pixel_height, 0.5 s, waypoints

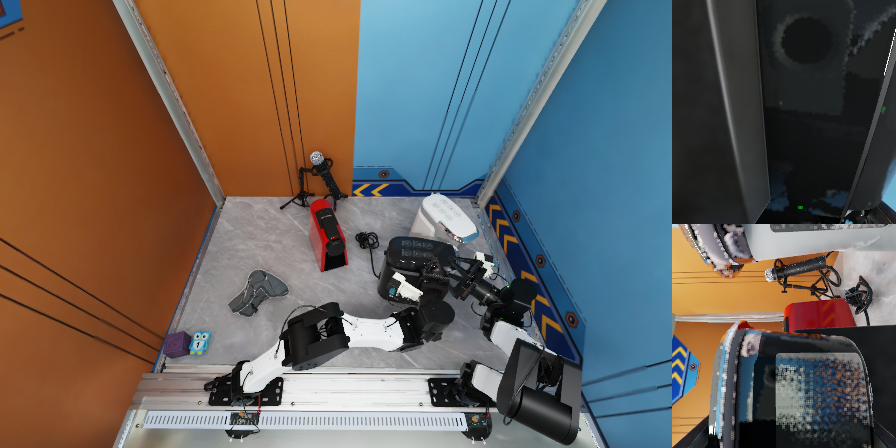R 314 700 407, -73 0 69, 0 100 -1, 82. L 266 699 399, 23 1 97, 2 -100 1, 86. Camera 896, -1 78 63, 100 1 0

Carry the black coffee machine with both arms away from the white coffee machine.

R455254270499500500460 L438257273499501501460
